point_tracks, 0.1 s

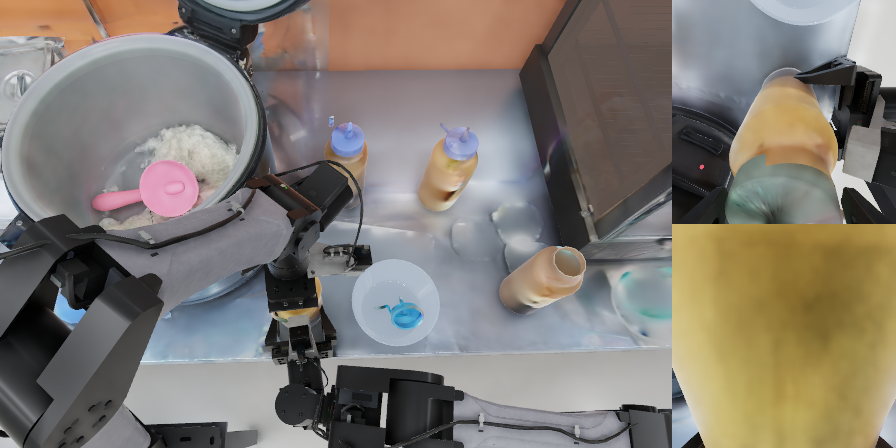R -68 153 829, -14 -89 44, 99 -12 7, 74. L -67 86 704, -3 40 92, 13 91 -39, 72. Camera 885, 2 -40 -92
0: (305.7, 377.4, 0.776)
1: (272.3, 312.2, 0.825)
2: (324.0, 305.2, 0.832)
10: (287.0, 253.7, 0.594)
11: (295.2, 309.8, 0.686)
12: (289.7, 252.1, 0.722)

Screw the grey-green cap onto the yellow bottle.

0: (305.6, 377.4, 0.776)
1: (283.3, 310.7, 0.827)
2: (313.1, 306.7, 0.831)
10: (287.5, 253.5, 0.595)
11: (295.3, 309.9, 0.687)
12: (289.5, 252.2, 0.723)
